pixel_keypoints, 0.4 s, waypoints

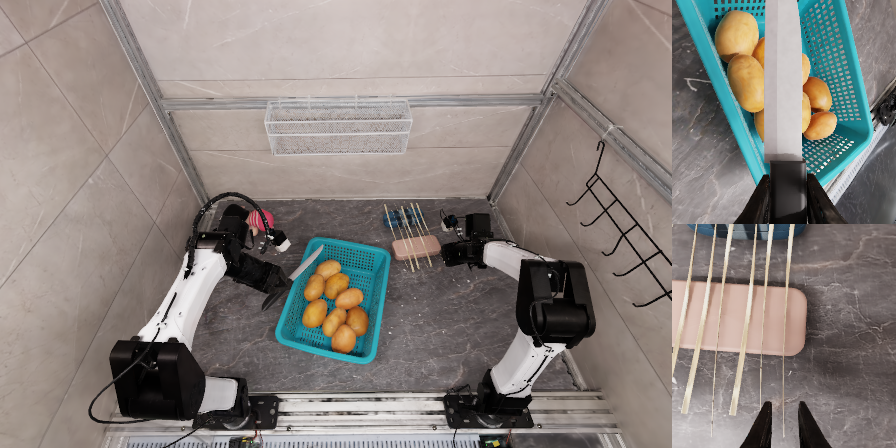R 360 98 983, -13 14 98, 97 -19 16, 19. L -133 153 766, 60 43 67, 72 8 -69, 24. Camera 883, -1 -65 -76

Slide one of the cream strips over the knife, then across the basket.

R630542500605547501614543499 L410567496450591508445588487
